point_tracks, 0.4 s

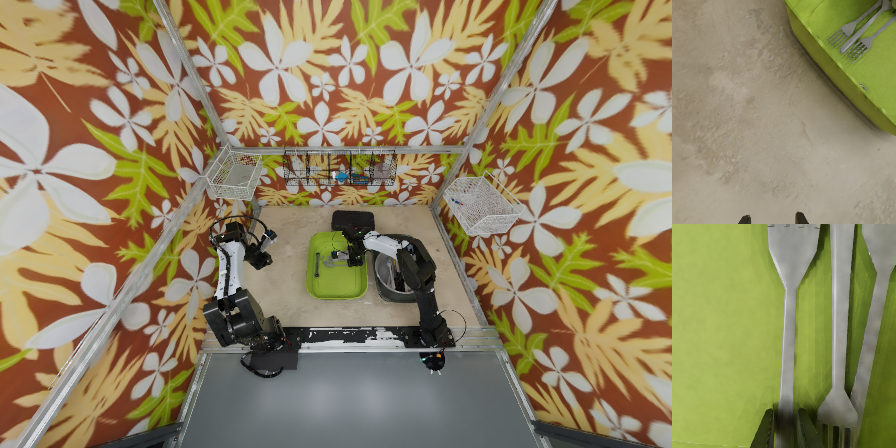R 73 204 960, -21 64 74, -5 -76 65, 15. L -292 154 804, 25 37 89, 77 49 -42, 29. Camera 893, 0 -63 -78
0: (357.3, 251.4, 0.872)
1: (350.6, 267.1, 0.949)
2: (349.9, 260.9, 0.972)
10: (249.1, 253.7, 0.696)
11: (271.4, 263.4, 0.793)
12: (264.3, 256.8, 0.814)

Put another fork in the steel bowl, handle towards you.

0: (360.1, 243.3, 0.821)
1: (352.5, 258.9, 0.904)
2: (352.2, 255.3, 0.917)
10: (249.1, 253.7, 0.697)
11: (271.4, 263.3, 0.794)
12: (264.5, 256.9, 0.814)
